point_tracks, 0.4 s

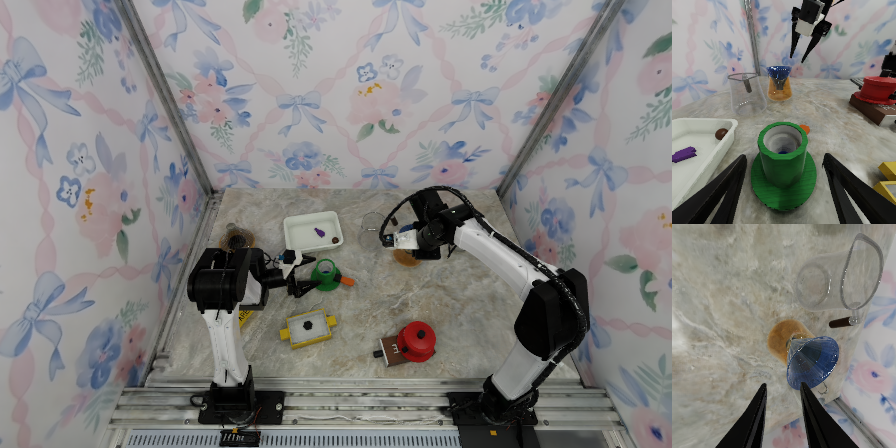R 234 68 882, -5 30 95, 0 -95 30, 35. L -66 143 928, 96 -14 23, 25 75 -61, 79. Camera 879, 1 -63 -78
0: (431.1, 236.8, 0.768)
1: (417.7, 257.0, 0.874)
2: (416.1, 238.3, 0.891)
10: (274.4, 278.0, 0.900)
11: (317.8, 285.4, 0.897)
12: (311.0, 257.7, 0.958)

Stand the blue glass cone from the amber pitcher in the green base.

0: (435.4, 237.3, 0.773)
1: (422.3, 255.7, 0.882)
2: (420.3, 236.8, 0.896)
10: (274.4, 277.9, 0.900)
11: (317.8, 285.5, 0.897)
12: (311.0, 257.4, 0.958)
